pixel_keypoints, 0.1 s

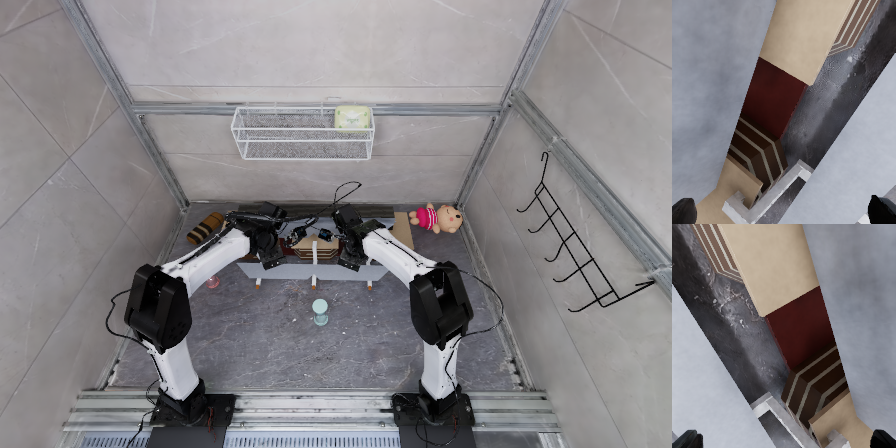R 63 80 937, 5 19 98, 36 -92 16, 89. L -203 72 930, -4 19 98, 35 92 -16, 89. Camera 888, 0 -65 -76

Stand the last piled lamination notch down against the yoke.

R522531494514575474527525500 L429530505441574483430523509
